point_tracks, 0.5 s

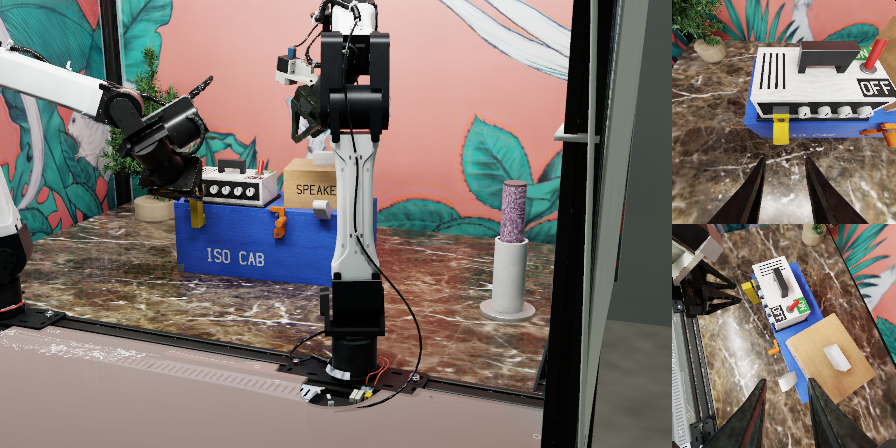R -52 -157 1408, -44 66 61, 62 -27 74, 41. L -264 -52 1454, 22 43 87, 96 8 -28, 42. Camera 518, 0 -96 -27
0: (336.4, 80.4, 1.335)
1: (294.5, 137.0, 1.385)
2: (317.4, 130.5, 1.430)
10: (161.0, 161.7, 1.349)
11: (204.3, 196.2, 1.445)
12: (172.9, 193.8, 1.463)

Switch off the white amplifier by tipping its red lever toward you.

0: (318.2, 101.5, 1.457)
1: (269.3, 149.2, 1.474)
2: (280.6, 144.1, 1.529)
10: (160.7, 161.9, 1.350)
11: (203.6, 195.7, 1.447)
12: (172.1, 193.3, 1.464)
